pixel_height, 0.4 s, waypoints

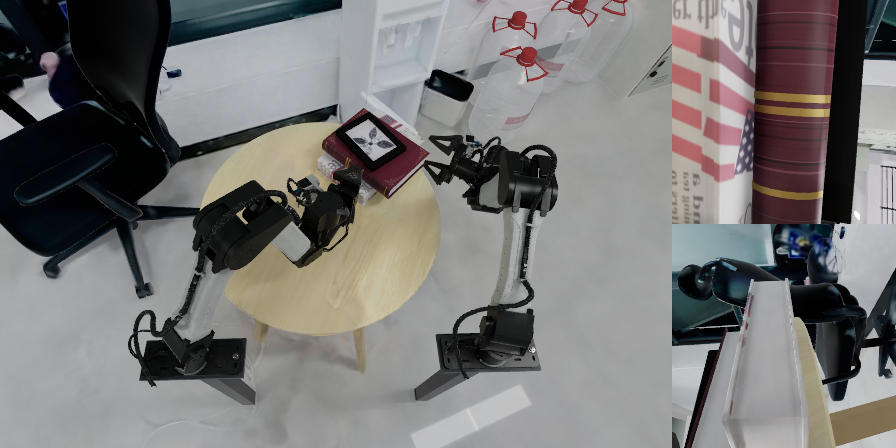R 279 889 730, -83 3 56, 0 100 -6, 94. L 63 827 576, 44 19 88, 7 -98 17, 94. Camera 899, 2 87 49, 100 -2 0

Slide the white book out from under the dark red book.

R431148022504501499500 L353184071499502504500
